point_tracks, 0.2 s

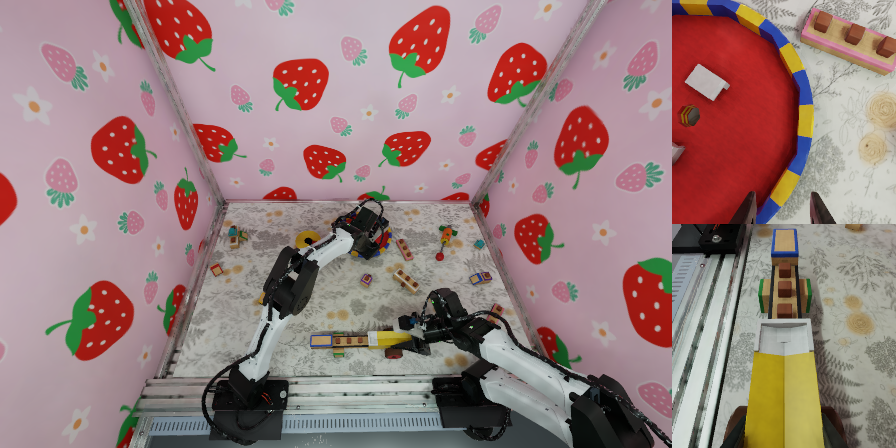R 165 328 782, -85 35 40, -1 -77 64, 38. L 125 89 1002, 39 25 88, 65 60 -46, 31. Camera 904, 2 -63 -78
0: (435.5, 330.7, 0.734)
1: (395.4, 349.5, 0.763)
2: (392.3, 328.5, 0.800)
10: (359.8, 241.9, 0.895)
11: (375.1, 252.9, 0.990)
12: (365.2, 243.9, 1.013)

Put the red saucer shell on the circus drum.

0: (435.4, 330.5, 0.734)
1: (394.2, 342.1, 0.776)
2: (393.2, 334.8, 0.789)
10: (365.8, 240.7, 0.896)
11: (382.9, 251.0, 0.986)
12: (373.3, 241.8, 1.011)
